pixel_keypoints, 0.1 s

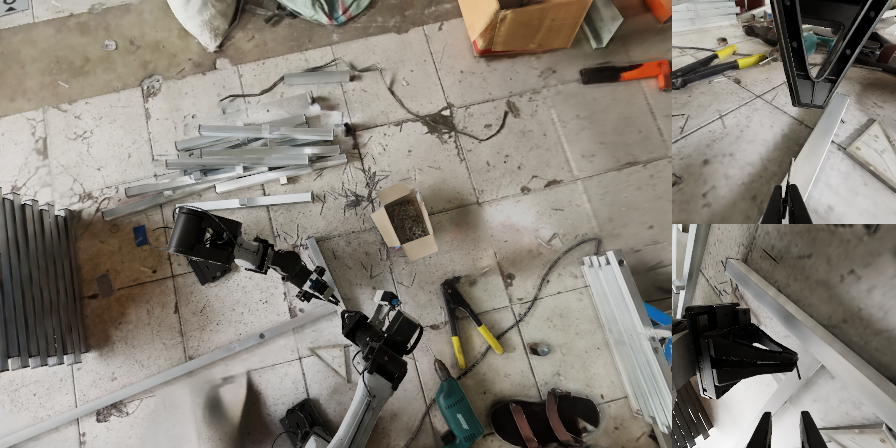R 29 230 1019, -45 -31 84, 61 58 54, 20. L -3 204 1078, 78 60 16, -57 80 -19, 6. Camera 1169, 0 -19 -98

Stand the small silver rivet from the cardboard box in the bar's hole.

R537677497508632499515641495 L464577490498622483503614481
